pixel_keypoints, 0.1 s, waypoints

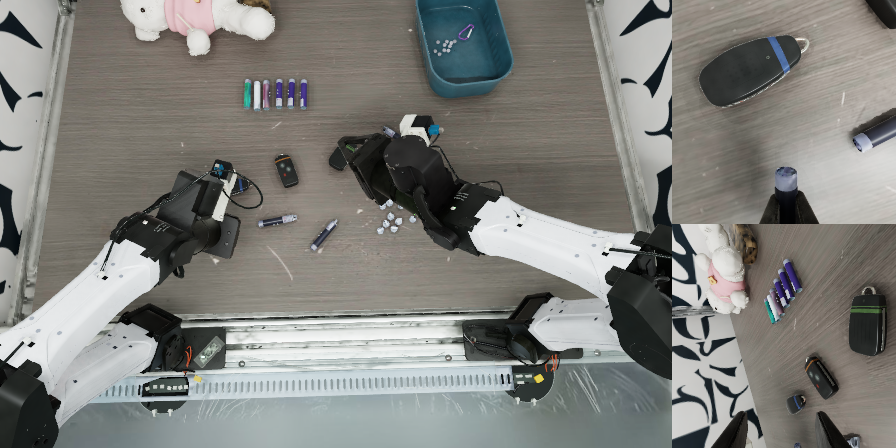R 23 -118 795, -58 -46 67, 39 56 73, 42. L -200 4 854, 11 -9 99, 96 27 -8, 11. Camera 861, 1 -29 -96

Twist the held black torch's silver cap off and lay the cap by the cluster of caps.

R563437507506374505522413509 L354510463392491465381488465
